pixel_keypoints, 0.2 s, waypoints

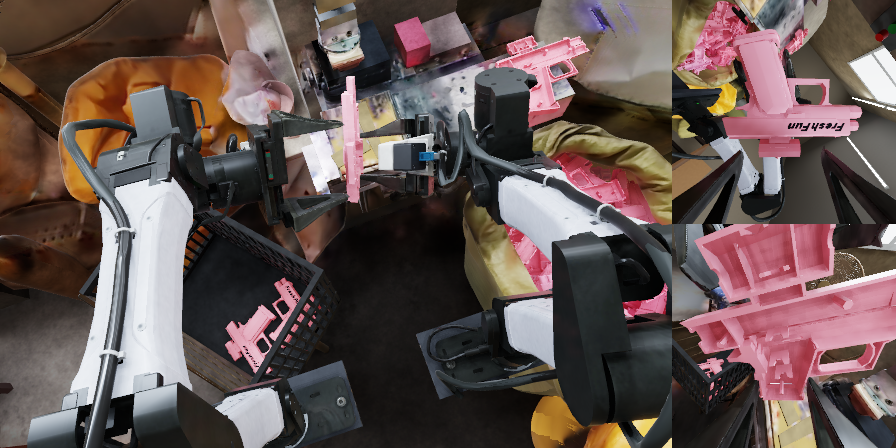R 38 -90 650, -96 -2 29, -3 -99 -16, 47. L -2 -70 554, 95 -20 24, -9 -91 -40, 80. Camera 694, -12 -32 -94

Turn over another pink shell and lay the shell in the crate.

R620397500529428498528371502 L399437501501343500507475502
